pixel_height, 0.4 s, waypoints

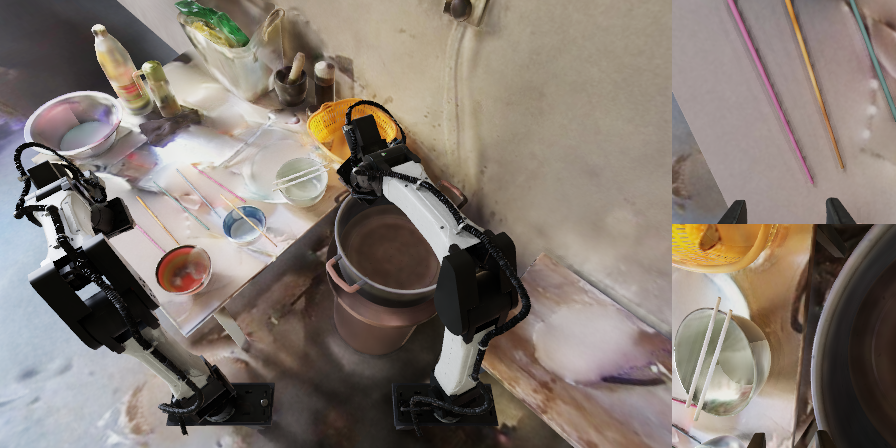R 55 696 533, -15 85 51, 71 45 -54, 24. L -470 750 444, -3 92 40, 89 -15 42, 39. Camera 877, 2 86 52, 100 -2 0

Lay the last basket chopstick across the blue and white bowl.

R407200208506459478501 L146200069499461515501
